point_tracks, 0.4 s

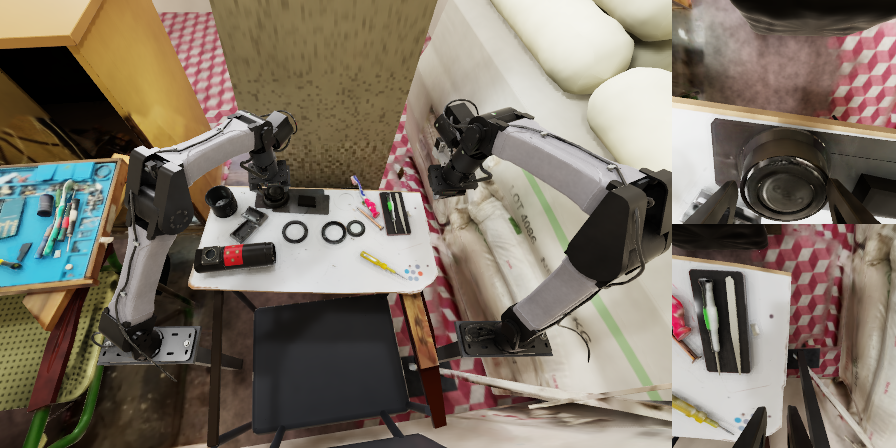R 264 -75 728, -4 37 93, 100 -5 6, 16. L -185 -103 844, -2 43 90, 99 -12 8, 65. Camera 727, 2 -49 -87
0: (460.3, 168.4, 0.616)
1: (432.6, 194.8, 0.727)
2: (446.5, 194.1, 0.729)
10: (265.2, 163.7, 0.736)
11: (288.0, 187.5, 0.847)
12: (258.9, 190.7, 0.841)

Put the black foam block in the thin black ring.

0: (460.3, 168.4, 0.616)
1: (432.6, 194.8, 0.727)
2: (446.5, 194.2, 0.729)
10: (273.0, 159.9, 0.683)
11: (297.3, 182.3, 0.798)
12: (266.4, 184.6, 0.795)
